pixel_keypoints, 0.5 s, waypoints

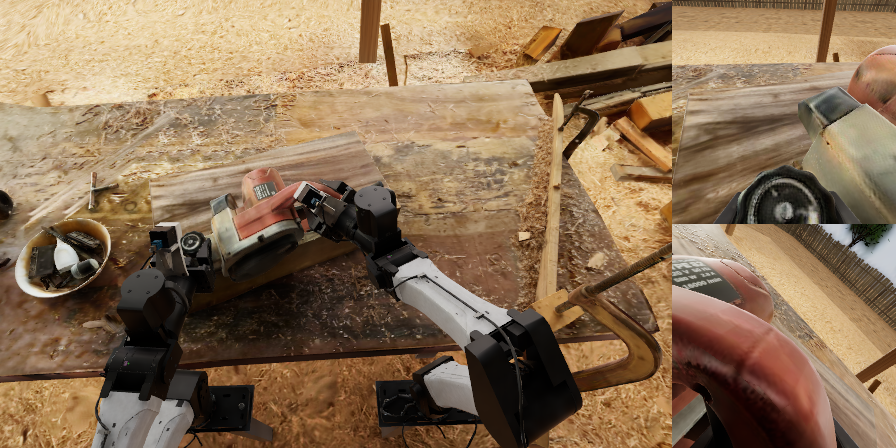R -40 -56 750, -64 -49 60, 56 -82 -8, 60. L -270 40 709, 0 -68 73, 100 -1 -1, 50. Camera 826, -1 -54 -84

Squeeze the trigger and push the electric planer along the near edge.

R506517508456506504472458510 L323617498341538500326541495
